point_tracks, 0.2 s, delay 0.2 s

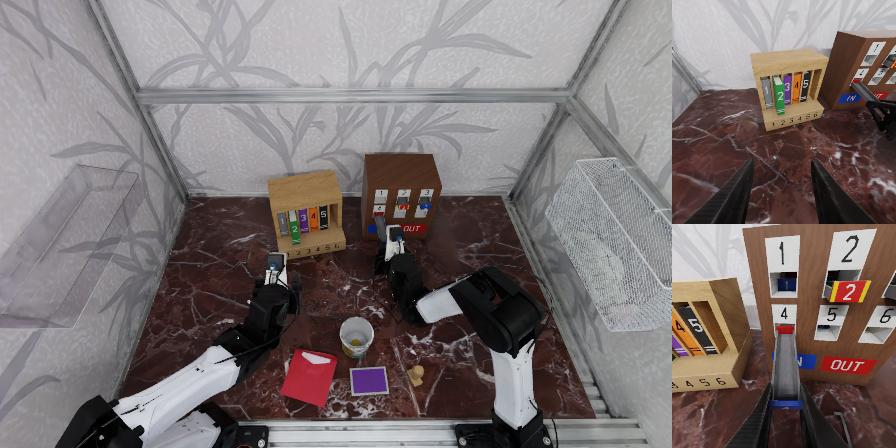R 138 52 984, -15 -65 75, 99 -9 12, 28. L -123 126 830, 7 -50 87, 100 6 -4, 56. Camera 889, 0 -64 -77
0: (396.8, 274.5, 0.894)
1: (376.6, 243.1, 0.981)
2: (393.0, 241.4, 0.986)
10: (273.2, 313.0, 0.726)
11: (300.4, 277.9, 0.828)
12: (268.6, 275.7, 0.832)

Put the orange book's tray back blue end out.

0: (390.8, 271.6, 0.892)
1: (380.4, 241.2, 0.987)
2: (387.5, 241.1, 0.987)
10: (273.2, 313.1, 0.726)
11: (300.5, 278.0, 0.828)
12: (268.5, 275.8, 0.832)
